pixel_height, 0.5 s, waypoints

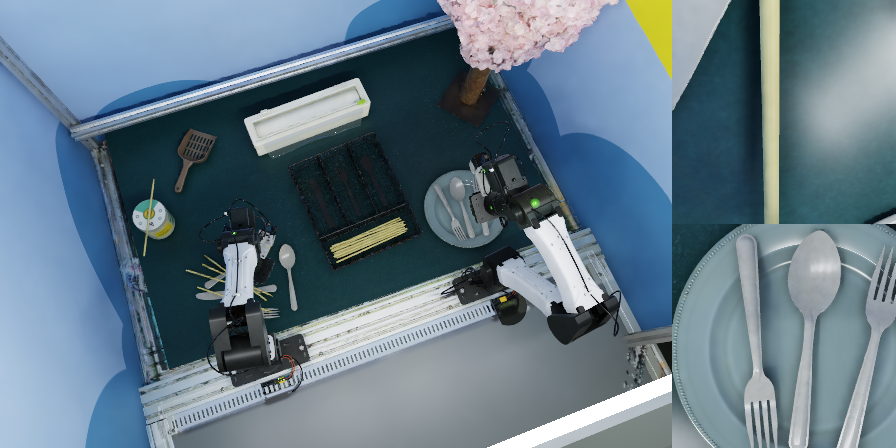R 339 1175 425, -13 92 37, 94 0 33, 22. L -212 1322 283, -4 100 -6, 91 2 -41, 15. Camera 1364, 0 95 30, 100 0 0

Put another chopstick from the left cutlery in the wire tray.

R480202189500500500501 L253275036498500500501
